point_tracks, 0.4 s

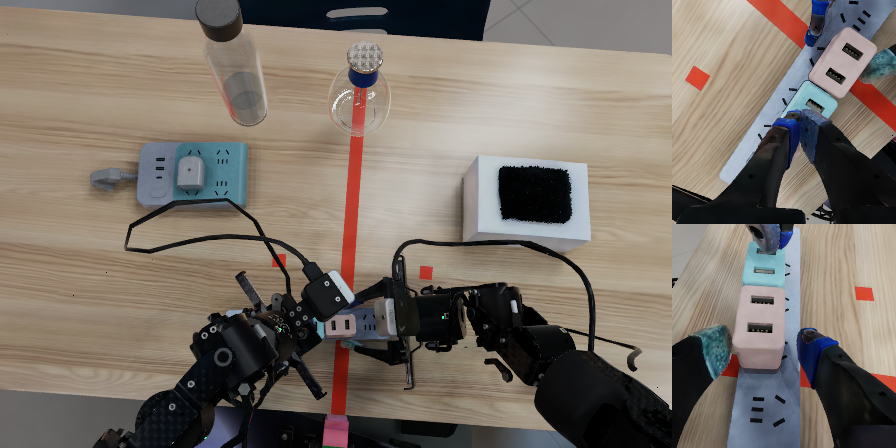R 11 134 703, -92 14 36, -5 -97 25, 39. L -39 125 672, 29 2 96, 58 79 -19, 0. Camera 769, 2 -25 -97
0: (433.2, 317.6, 0.659)
1: (345.6, 347.7, 0.695)
2: (343.0, 302.4, 0.710)
10: (266.6, 340.2, 0.557)
11: (310.1, 328.9, 0.670)
12: (301.2, 315.9, 0.674)

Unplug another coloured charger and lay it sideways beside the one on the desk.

0: (433.3, 318.6, 0.659)
1: (345.1, 339.0, 0.698)
2: (343.6, 313.5, 0.707)
10: (263.6, 344.1, 0.562)
11: (304.7, 334.6, 0.676)
12: (295.8, 321.7, 0.680)
